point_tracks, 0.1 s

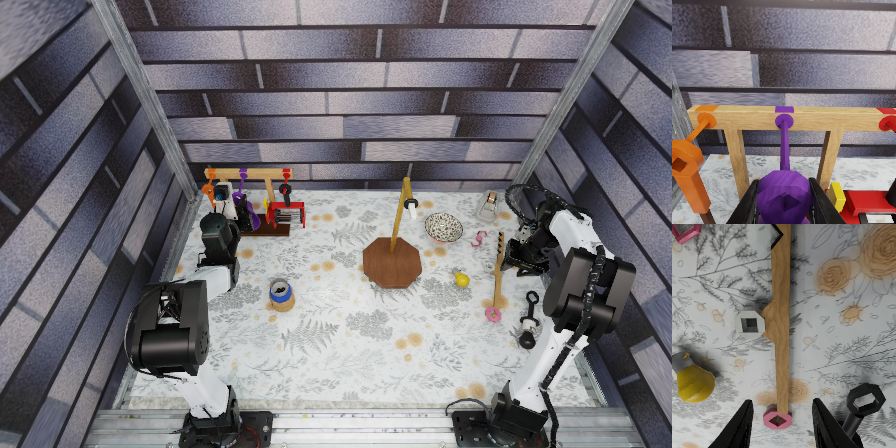R 488 129 943, -12 59 80, 93 34 -11, 44. L -265 -68 915, 0 -76 65, 100 -1 -1, 34. Camera 893, 0 -63 -78
0: (537.0, 247.3, 0.846)
1: (500.1, 266.2, 0.946)
2: (522.8, 274.4, 0.939)
10: (228.6, 233.4, 0.837)
11: (247.8, 198.9, 0.915)
12: (228.0, 199.1, 0.916)

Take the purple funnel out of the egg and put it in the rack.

0: (537.0, 247.3, 0.846)
1: (499.9, 266.2, 0.946)
2: (522.9, 274.4, 0.939)
10: (228.3, 232.7, 0.834)
11: (241.5, 197.7, 0.911)
12: (234.1, 197.7, 0.911)
